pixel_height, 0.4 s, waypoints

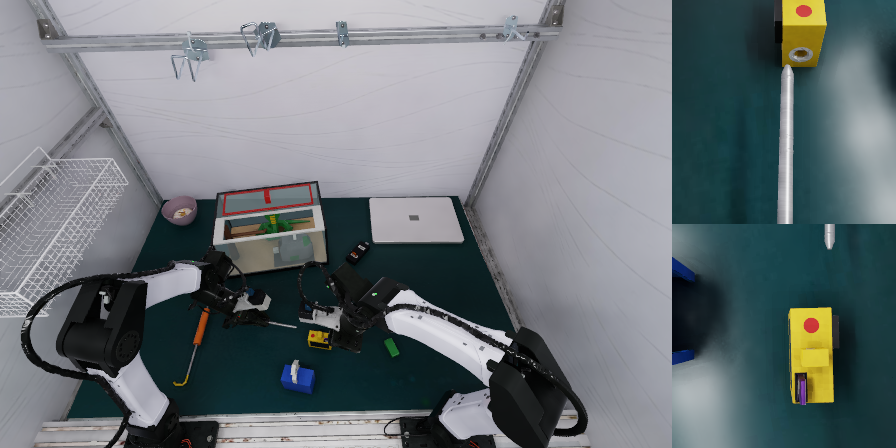R -18 743 312, -42 91 6, 20 2 98, 29. L -207 801 381, 75 64 -15, -19 0 -98, 16. Camera 856, -1 74 67, 100 2 0

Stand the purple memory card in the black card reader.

R333324127501498492499 L263321055500500500484
